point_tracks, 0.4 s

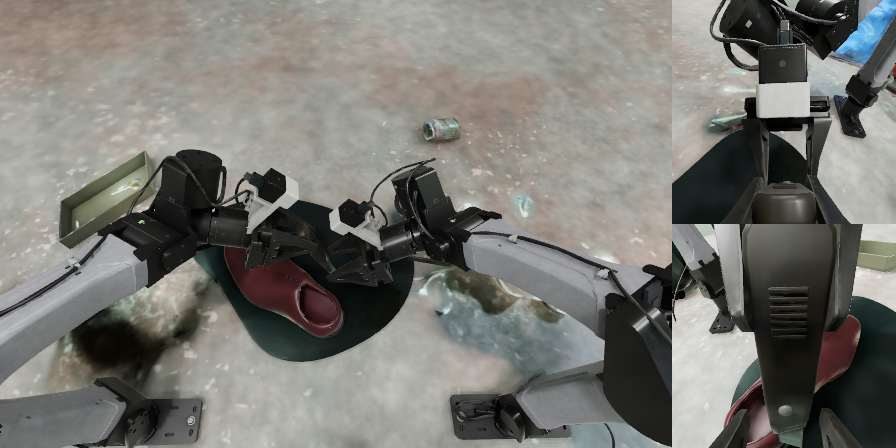R -5 66 615, -91 33 26, -8 -75 66, 52. L -44 22 561, 94 15 31, 9 76 -64, 31. Camera 724, 2 -48 -88
0: (400.2, 240.3, 0.584)
1: (334.9, 280.7, 0.592)
2: (331.6, 246.3, 0.639)
10: (227.9, 227.0, 0.524)
11: (308.2, 251.4, 0.545)
12: (306.8, 225.5, 0.578)

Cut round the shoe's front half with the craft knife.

0: (395.8, 239.8, 0.584)
1: (330.4, 280.2, 0.591)
2: (327.2, 244.9, 0.638)
10: (227.9, 227.0, 0.524)
11: (307.7, 243.2, 0.555)
12: (307.2, 233.1, 0.568)
